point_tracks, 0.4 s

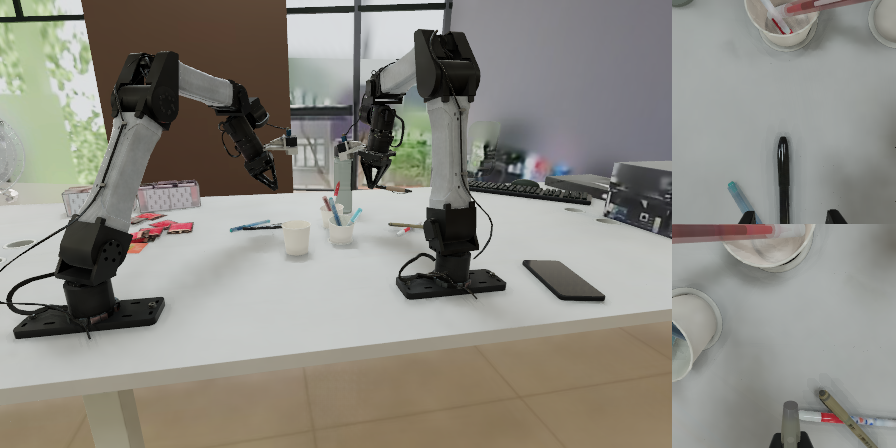R 96 -107 969, -13 92 37, 54 -25 80, 8. L -168 -108 980, 44 78 45, 17 42 -89, 36. Camera 329, 0 -95 -31
0: (379.8, 138.5, 0.924)
1: (369.6, 184.7, 0.958)
2: (374.4, 183.0, 0.980)
10: (249.2, 144.7, 0.927)
11: (273.7, 187.1, 0.955)
12: (273.4, 180.6, 1.005)

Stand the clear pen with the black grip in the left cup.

0: (367.9, 113.9, 0.864)
1: (354.3, 162.3, 0.910)
2: (358.5, 161.3, 0.926)
10: (244.9, 145.7, 0.951)
11: (261.1, 190.6, 0.972)
12: (261.1, 185.2, 1.024)
